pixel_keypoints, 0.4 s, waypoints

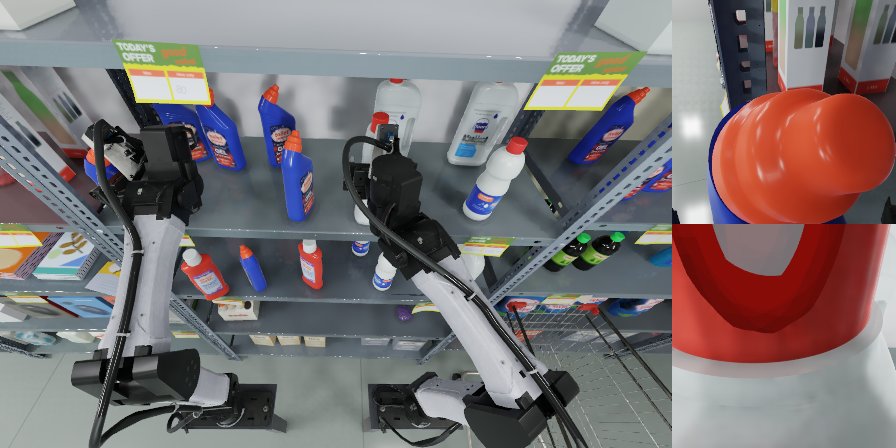R 83 -130 570, 1 -70 72, 100 1 0, 92. L -430 -90 535, -93 -14 33, 32 -74 59, 91. Camera 898, 2 -63 -78

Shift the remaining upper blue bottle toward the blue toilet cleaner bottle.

R546458502511404499567405502 L329442516310407525262461519
